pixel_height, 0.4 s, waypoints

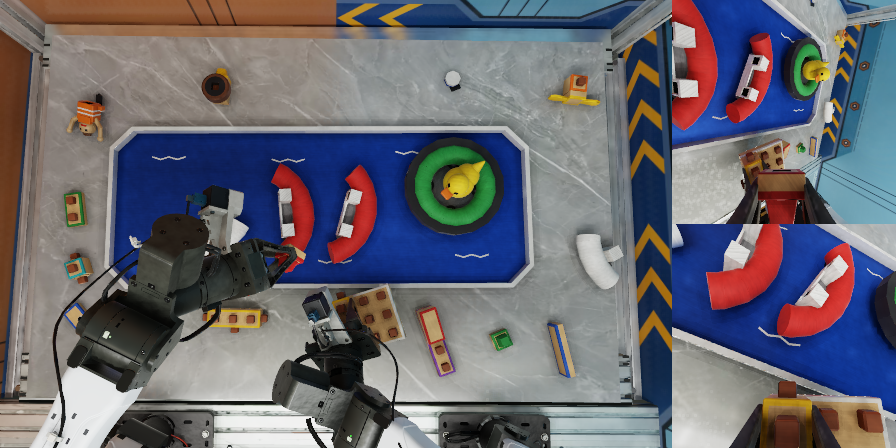R 16 767 -70, 0 73 69, 91 -29 31, 31. L -73 637 15, 70 66 27, 65 -74 16, 30. Camera 860, 1 100 10, 100 -1 0

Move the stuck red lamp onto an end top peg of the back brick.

R334311066504536536469 L281254232505500499470
